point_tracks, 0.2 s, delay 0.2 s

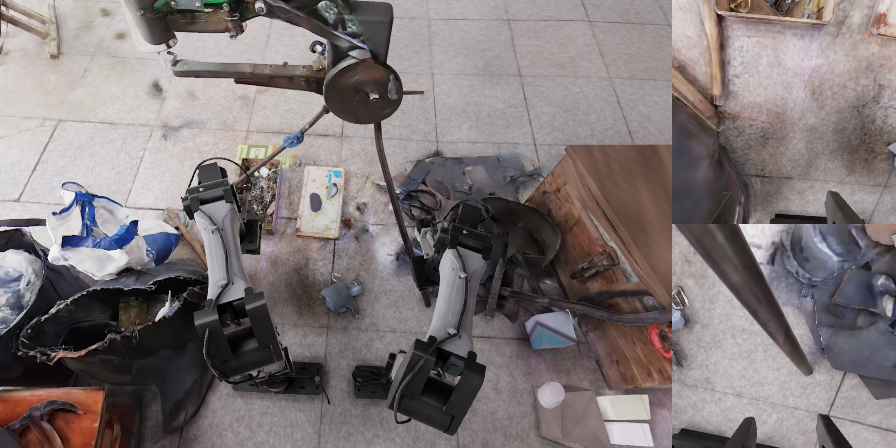R 204 122 879, -7 35 93, 98 -14 13, 39. L -211 57 876, -1 40 92, 100 -4 2, 59. Camera 965, 1 -46 -89
0: (444.0, 264.8, 0.767)
1: (413.9, 280.3, 0.875)
2: (438.9, 276.2, 0.883)
10: (228.9, 228.6, 0.766)
11: (259.5, 248.6, 0.877)
12: (224.3, 249.9, 0.875)

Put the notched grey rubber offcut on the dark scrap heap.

0: (405.6, 269.3, 0.769)
1: (378.4, 283.9, 0.876)
2: (402.8, 278.9, 0.886)
10: (229.0, 228.6, 0.765)
11: (259.7, 248.6, 0.877)
12: (224.2, 249.8, 0.875)
